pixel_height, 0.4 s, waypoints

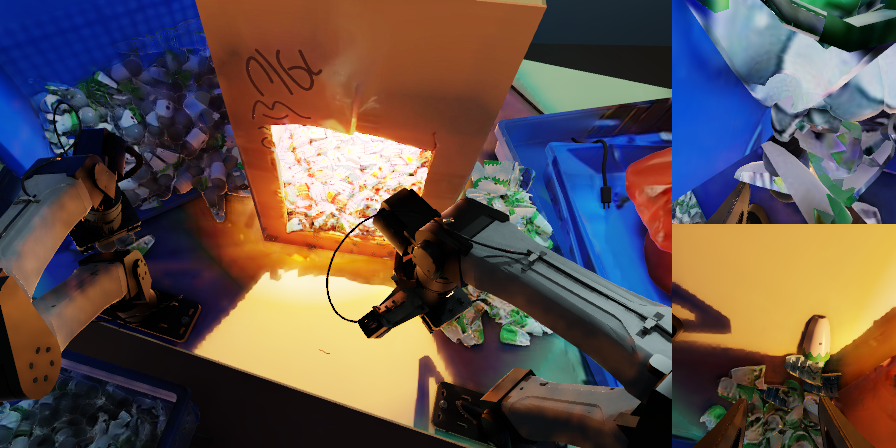R 140 651 223, 6 100 4, -51 0 86, 52. L -420 687 365, -42 90 13, 73 26 64, 51. Camera 1107, 0 87 49, 100 0 0

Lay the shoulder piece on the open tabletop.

R424305456500500500501 L107240400498504498499
